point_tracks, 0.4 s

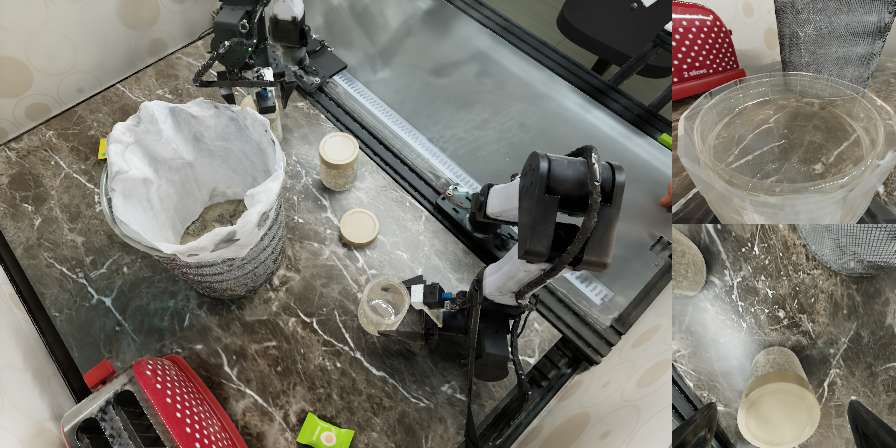R -150 -233 851, -2 63 77, -95 22 -21, 93. L 90 155 769, -98 -8 16, 14 -87 48, 78. Camera 792, 0 -45 -89
0: (252.2, 48.6, 0.758)
1: (287.9, 101.6, 0.862)
2: (231.1, 110.8, 0.839)
10: (455.5, 318.0, 0.750)
11: (388.8, 284.9, 0.792)
12: (384.0, 337.7, 0.746)

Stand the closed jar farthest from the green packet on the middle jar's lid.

0: (252.3, 48.6, 0.758)
1: (288.2, 101.6, 0.862)
2: (231.0, 110.8, 0.839)
10: (455.2, 315.0, 0.755)
11: (388.8, 285.3, 0.794)
12: (384.4, 330.6, 0.757)
